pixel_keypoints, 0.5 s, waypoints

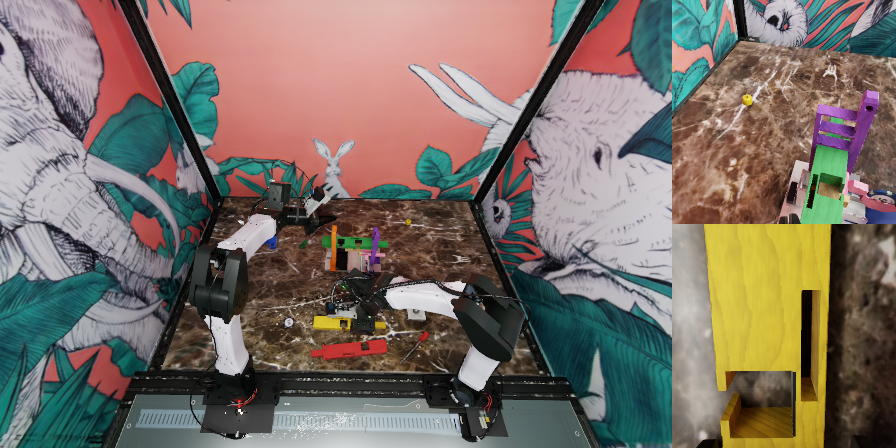R 59 310 856, -27 61 74, 4 -76 64, 59. L -12 -19 869, 92 3 39, 24 74 -63, 0. Camera 874, 1 -64 -77

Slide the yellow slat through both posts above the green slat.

R532625499518657514518638486 L460489500497495500495488500
